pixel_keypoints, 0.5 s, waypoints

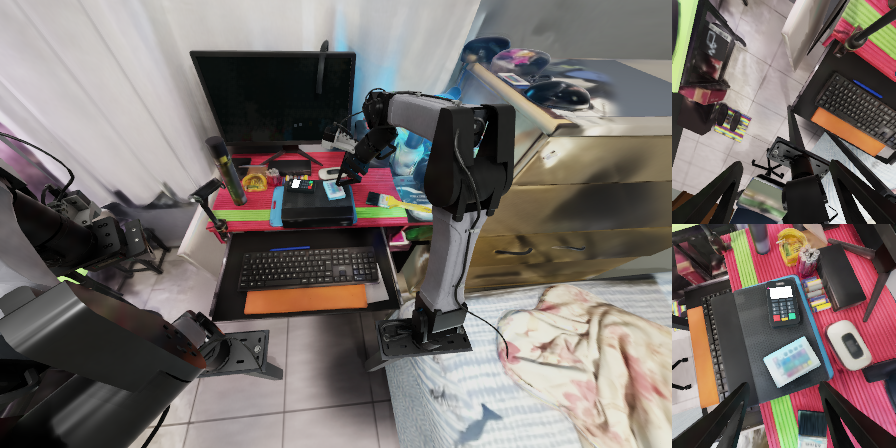R 17 -149 653, -58 42 70, 21 -75 63, 76. L -379 76 382, -14 48 86, 82 -43 37, 92. Camera 570, 4 -61 -79

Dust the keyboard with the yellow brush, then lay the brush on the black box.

R607430528562468516569435519 L217521500320541500244590500
